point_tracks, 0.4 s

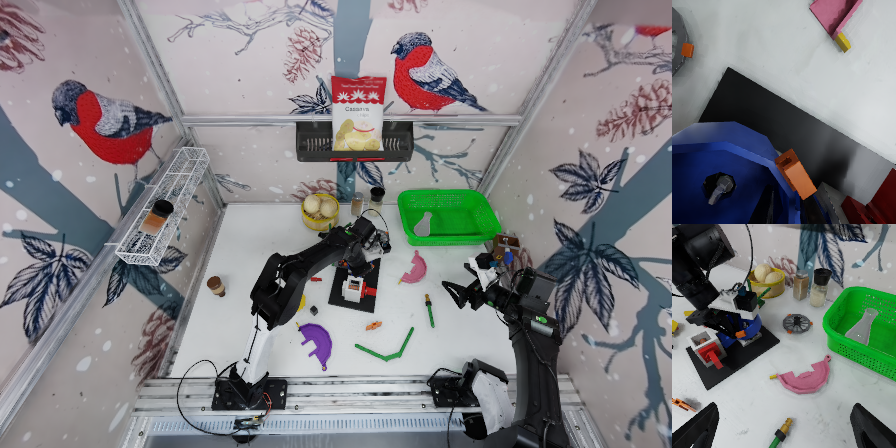R 342 146 761, -54 -33 77, 81 -45 38, 93. L 98 158 949, 34 49 80, 32 74 -59, 17. Camera 901, 1 -65 -76
0: (500.7, 299.2, 0.669)
1: (444.3, 286.5, 0.740)
2: (470.1, 265.7, 0.782)
10: (354.2, 255.6, 0.852)
11: (366.0, 273.5, 0.938)
12: (362.0, 264.7, 0.960)

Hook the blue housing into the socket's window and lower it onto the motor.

0: (500.6, 299.2, 0.669)
1: (444.3, 286.5, 0.740)
2: (470.1, 265.8, 0.783)
10: (356.2, 261.7, 0.842)
11: (366.3, 274.6, 0.939)
12: (362.4, 265.2, 0.956)
